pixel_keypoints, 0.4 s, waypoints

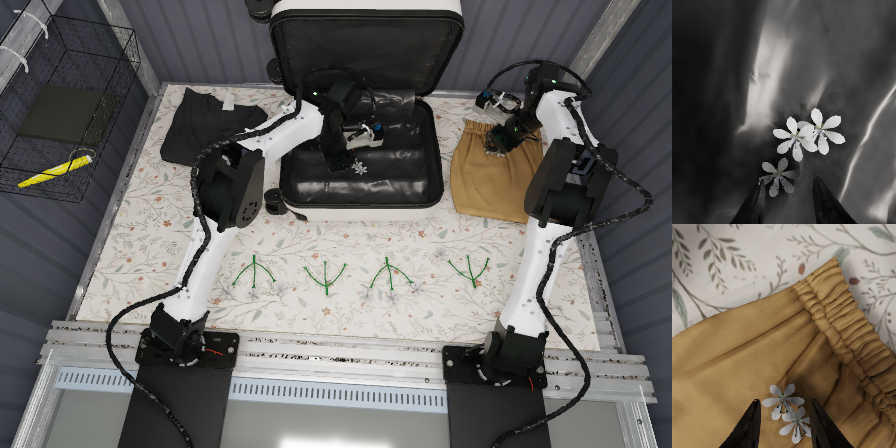R 396 -204 1022, -17 16 97, 75 -62 24, 34. L 20 -150 996, 25 29 92, 31 88 -36, 34. Camera 862, 0 -47 -88

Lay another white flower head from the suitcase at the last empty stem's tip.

R683356511649393510661378509 L496372510511420510504393509
